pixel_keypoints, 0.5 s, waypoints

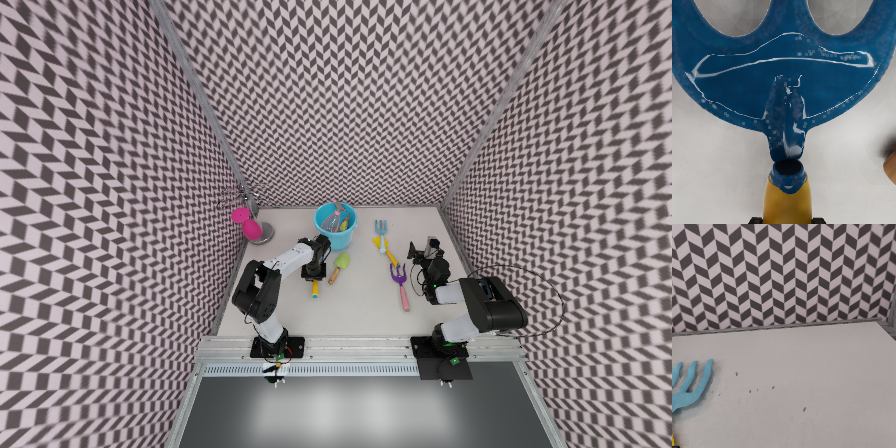R 390 94 885, 8 -70 71, 100 6 -5, 93. L -92 247 873, -1 67 75, 100 -3 3, 22. Camera 888, -2 -64 -77

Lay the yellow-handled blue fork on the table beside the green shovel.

R592565500 L469565512476583514472583516
